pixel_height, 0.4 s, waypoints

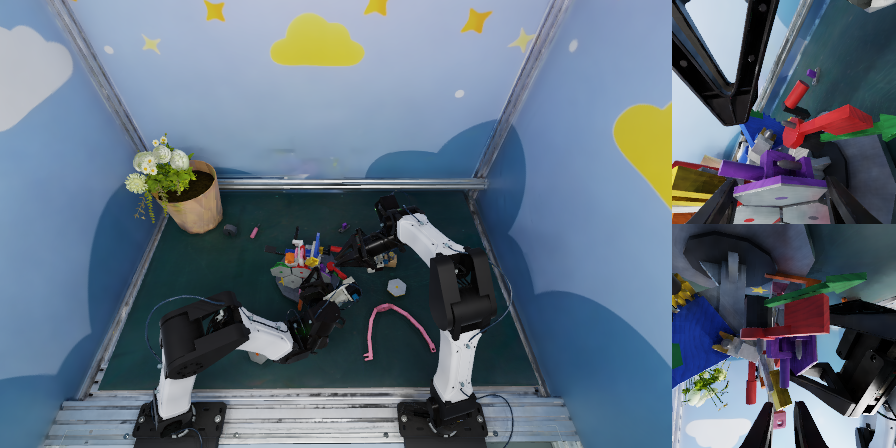R 11 723 467, -86 50 -13, 15 0 -99, 13. L -36 772 443, 4 16 99, 48 87 -16, 62. Camera 889, 0 77 63, 100 0 0

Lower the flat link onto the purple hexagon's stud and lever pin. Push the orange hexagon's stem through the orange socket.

R338259173501499503499 L322279117500499500499
